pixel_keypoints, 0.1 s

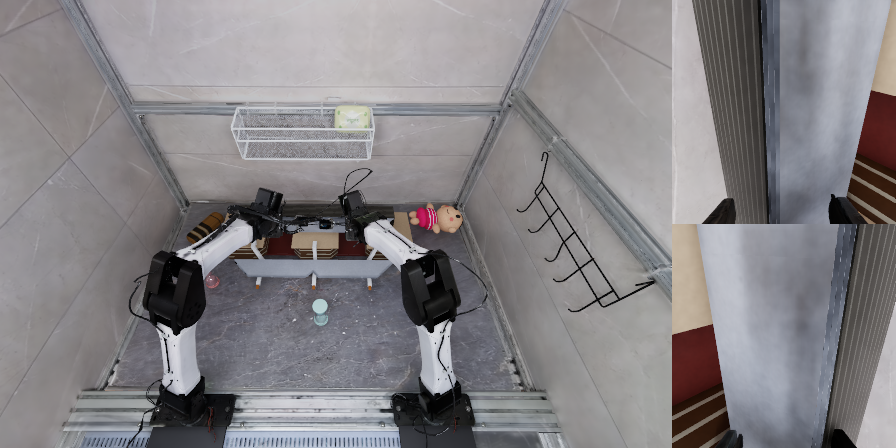R 65 -5 991, 1 -7 100, 0 -100 -7, 48. L -203 -16 983, 0 -8 100, -1 100 8, 48. Camera 888, 0 -65 -76

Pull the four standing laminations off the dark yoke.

R521503508519512507519486508 L432501518440511514440486517
